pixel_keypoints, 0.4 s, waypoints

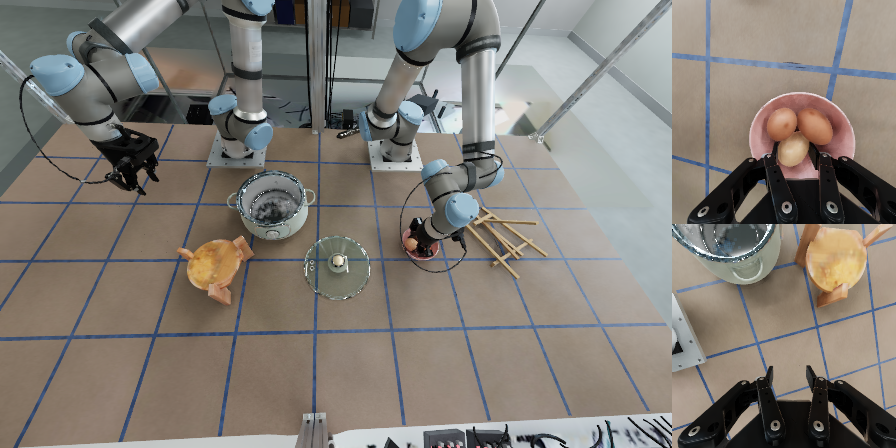R -566 -116 704, -9 58 81, -23 78 -59, 56. L 286 75 865, -8 37 93, 16 92 -35, 51. Camera 807, 6 -50 -86

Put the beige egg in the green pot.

R288394500321431496306454504 L593511477579534488577522472
